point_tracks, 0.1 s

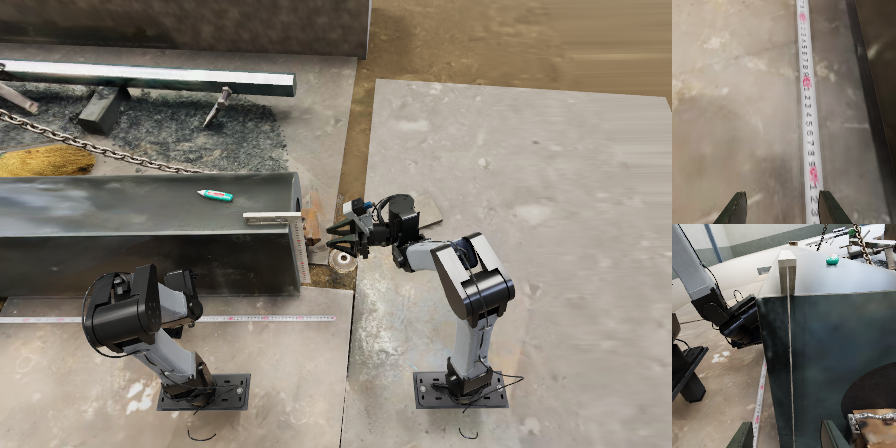R -12 32 948, -99 6 9, 1 -74 67, 41. L -482 268 1047, -71 32 62, 0 -89 47, 44. Camera 1091, -3 -50 -87
0: (380.3, 234.3, 0.938)
1: (330.9, 246.9, 0.928)
2: (331.5, 227.7, 0.969)
10: (178.5, 315.0, 0.972)
11: (160.7, 311.2, 1.061)
12: (155.6, 335.0, 1.032)

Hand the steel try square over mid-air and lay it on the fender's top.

0: (378.3, 232.2, 0.938)
1: (328.8, 244.4, 0.928)
2: (329.4, 225.7, 0.967)
10: (177.8, 312.6, 0.962)
11: (158.4, 307.5, 1.050)
12: (154.1, 332.0, 1.022)
